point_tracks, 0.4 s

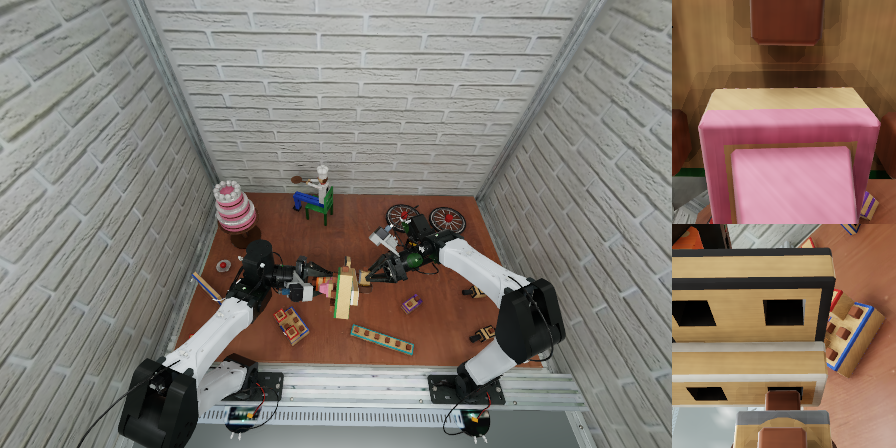R 91 143 754, -92 39 5, 2 -9 100, 31. L -10 143 678, 100 9 -1, -9 99 10, 31. Camera 889, 1 -62 -79
0: (410.1, 259.3, 0.748)
1: (370.4, 278.8, 0.728)
2: (368.4, 273.6, 0.779)
10: (283.6, 277.5, 0.680)
11: (331.1, 291.8, 0.681)
12: (332.8, 271.8, 0.676)

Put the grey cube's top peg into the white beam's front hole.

0: (407.4, 258.1, 0.744)
1: (366.8, 275.9, 0.741)
2: (366.1, 273.9, 0.761)
10: (283.6, 277.5, 0.679)
11: (331.6, 285.8, 0.679)
12: (332.3, 277.9, 0.677)
